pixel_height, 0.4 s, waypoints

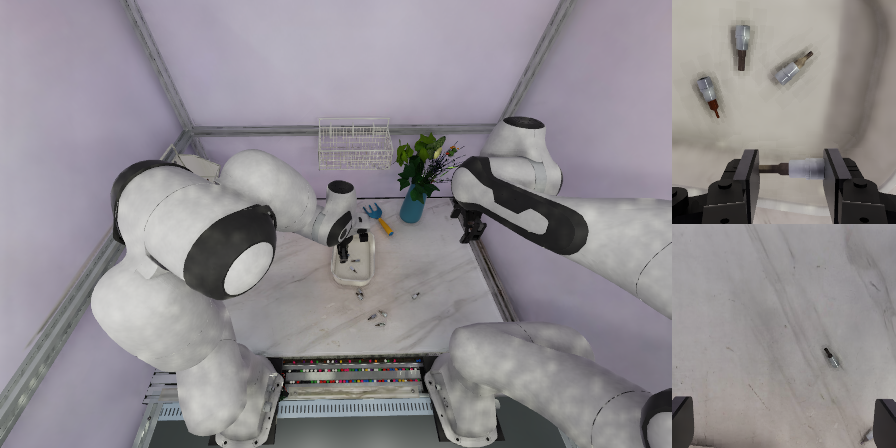R 356 574 455, 0 100 1, 0 1 -100, 85. L 22 780 494, 3 100 -2, 10 -2 -100, 31. Camera 893, 0 77 63, 100 0 0

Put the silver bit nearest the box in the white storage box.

L344263036502503503469
